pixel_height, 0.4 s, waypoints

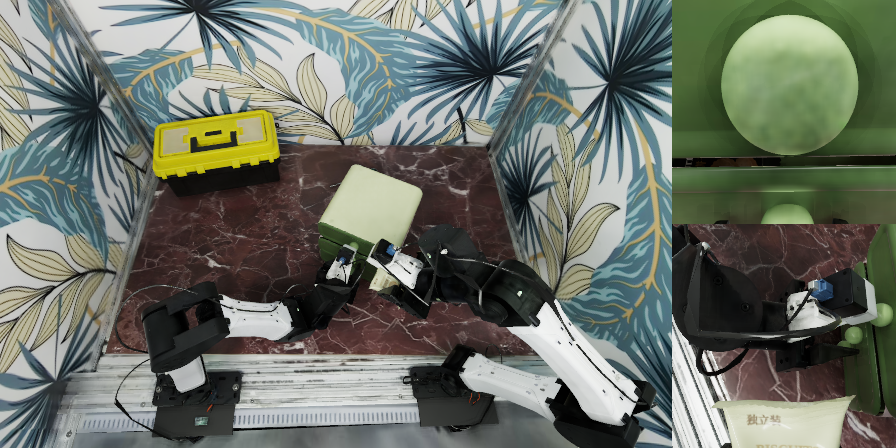R 107 664 254, -59 76 28, 43 0 90, 36. L 40 850 379, 40 36 84, 90 2 -43, 44. Camera 962, 1 86 51, 100 -1 0

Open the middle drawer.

R389284302501500501498 L350264114501501498501
